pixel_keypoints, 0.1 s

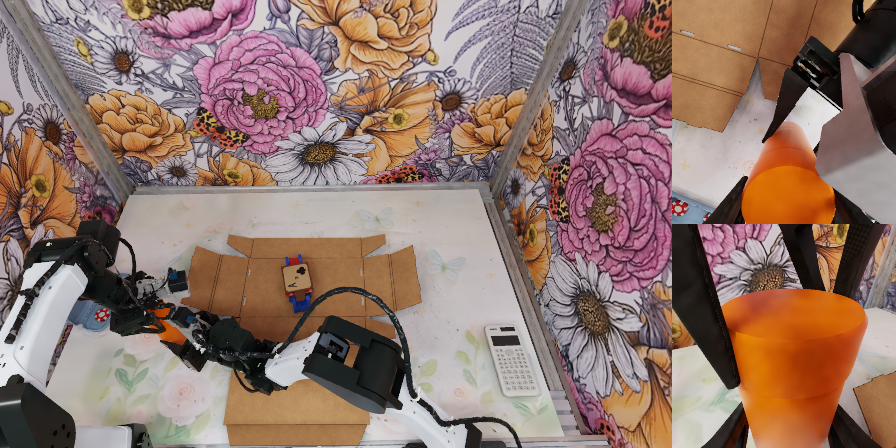R -341 226 824, -92 -19 33, 36 -72 59, 53. L -352 184 777, 31 54 78, 29 73 -62, 52. Camera 897, 0 -63 -77

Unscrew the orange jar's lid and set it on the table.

R386685500326689493353631507 L279600500324658504323616498
